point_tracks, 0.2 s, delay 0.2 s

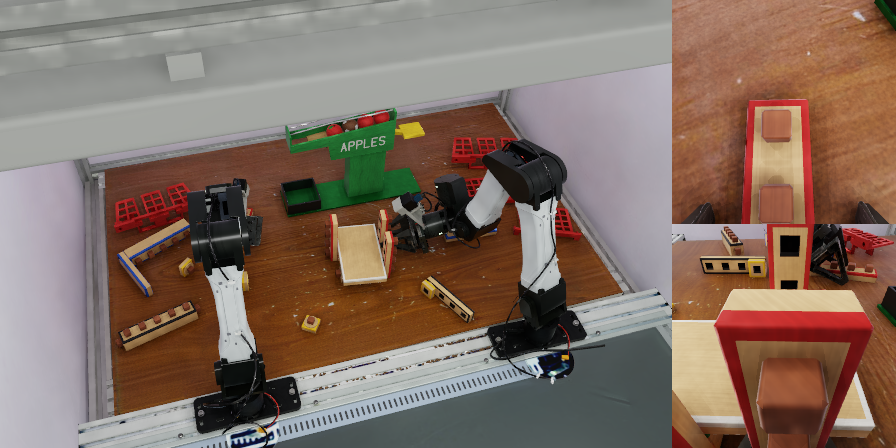R 112 33 1480, -96 27 10, -13 -73 67, 31. L -225 8 1542, 7 -4 100, 99 11 -7, 71. Camera 1164, 1 -67 -74
0: (435.9, 224.2, 1.467)
1: (387.0, 246.6, 1.463)
2: (382.9, 230.0, 1.497)
10: (230.1, 229.7, 1.423)
11: (260.7, 229.4, 1.539)
12: (223.4, 225.4, 1.546)

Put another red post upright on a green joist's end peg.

0: (436.3, 223.9, 1.468)
1: (386.2, 240.9, 1.475)
2: (384.6, 234.4, 1.488)
10: (230.1, 227.3, 1.425)
11: (260.6, 226.7, 1.542)
12: (222.9, 222.6, 1.548)
